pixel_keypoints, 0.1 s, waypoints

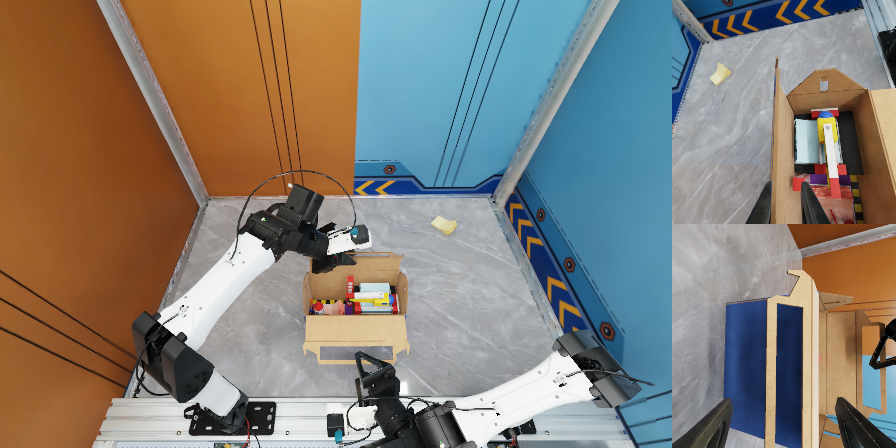R 51 306 652, -46 -38 80, -2 -90 -44, 78. L 36 78 722, 73 33 59, -2 88 -47, 20. Camera 875, -1 -65 -76

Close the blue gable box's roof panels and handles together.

R559795500524743502525692498 L475526494514559499514538494
